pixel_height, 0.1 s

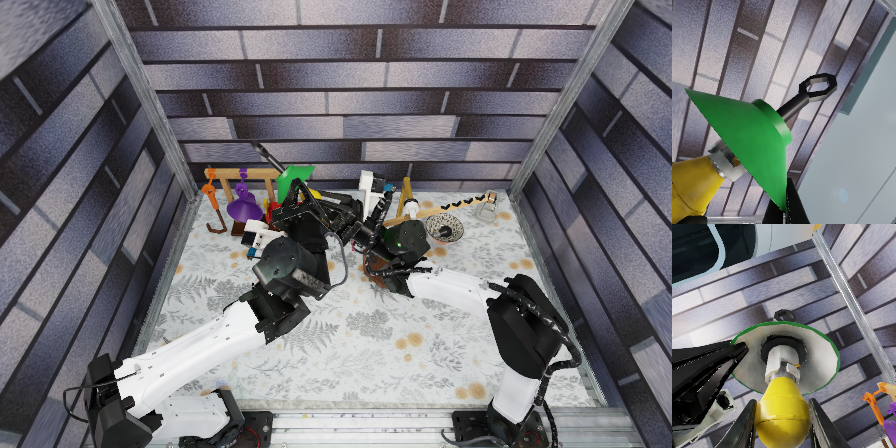R -38 482 450, -82 -50 26, 5 40 91, 38. L -69 424 430, -17 -20 97, -36 -90 -25, 3. Camera 893, 0 78 63, 100 0 0

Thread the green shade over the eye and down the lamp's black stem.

R317200411500500500462 L298185469500500500524
